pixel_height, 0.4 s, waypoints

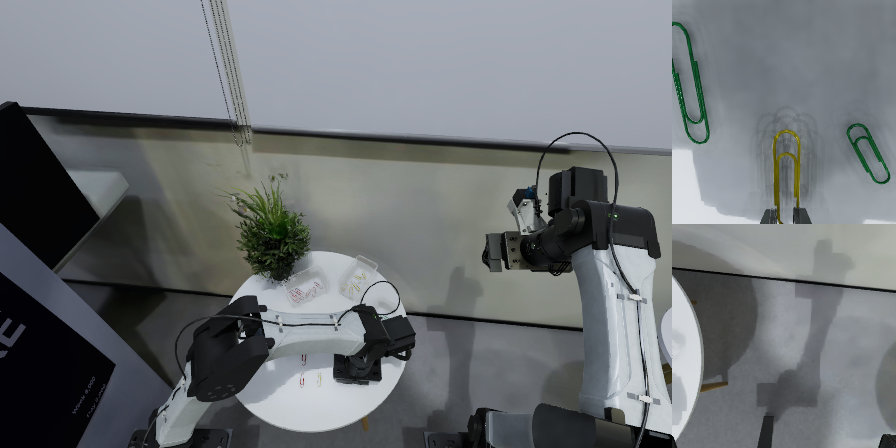R 345 495 390, 1 87 49, 100 -1 -1, 92. L 45 785 268, -8 100 4, 100 8 -4, 9. Camera 806, 1 72 70, 100 -1 0

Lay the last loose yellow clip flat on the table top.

R510258312 L360368059503497492494
